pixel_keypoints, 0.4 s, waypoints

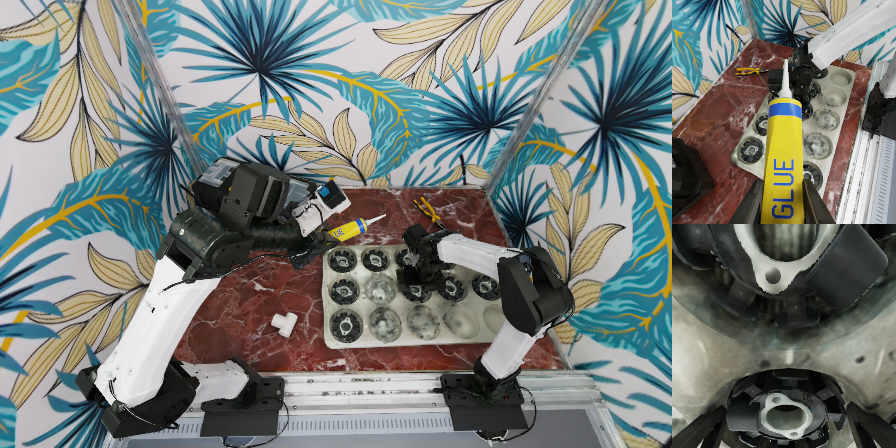R 250 201 912, -1 62 78, 100 -2 4, 91. L -9 23 547, 70 6 71, 44 75 -49, 28. Camera 862, 2 -62 -79

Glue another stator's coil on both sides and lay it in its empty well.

R589567501566596501593595500 L442515500500531502491506497
